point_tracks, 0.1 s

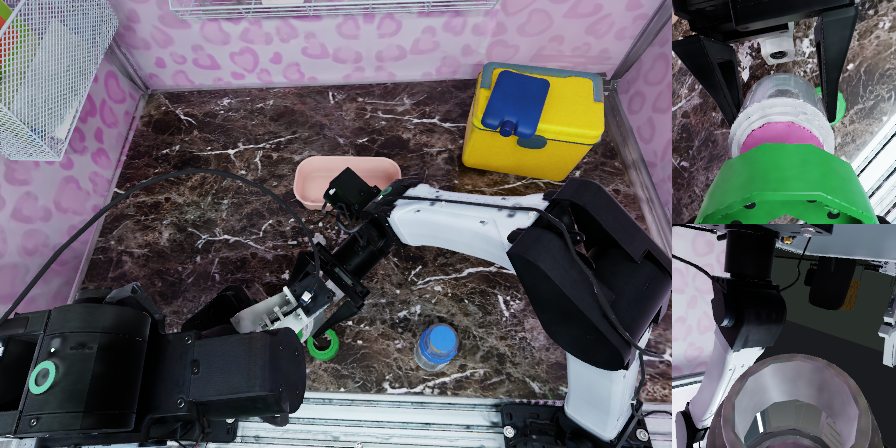R -47 126 559, -70 71 -10, 70 67 -24, 66. L -79 129 457, 27 5 96, 57 80 -20, 68. Camera 699, -8 -46 -88
0: (361.1, 252.5, 0.571)
1: (282.8, 291.0, 0.570)
2: (323.7, 334.2, 0.549)
10: (208.6, 364.8, 0.342)
11: (288.6, 366.7, 0.448)
12: (248.5, 302.7, 0.466)

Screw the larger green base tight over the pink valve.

0: (361.1, 252.5, 0.571)
1: (292.4, 301.2, 0.565)
2: (313.5, 323.5, 0.554)
10: (209.4, 364.6, 0.343)
11: (282.3, 348.4, 0.453)
12: (253.9, 321.1, 0.464)
